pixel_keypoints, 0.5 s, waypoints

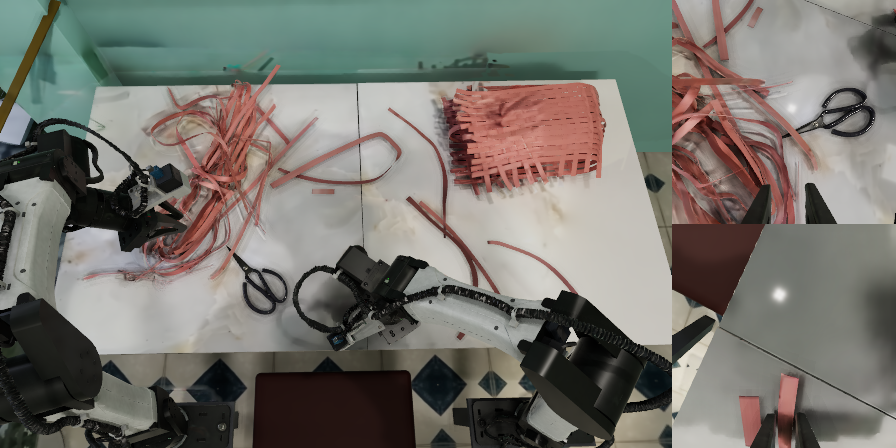R 90 174 869, 0 36 93, -52 -80 31, 12. L -265 -4 780, 63 14 77, 35 83 -44, 21. Camera 888, 0 -36 -93

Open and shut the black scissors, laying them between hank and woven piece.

R558611451554648455543619459 L271479500345510501340484499
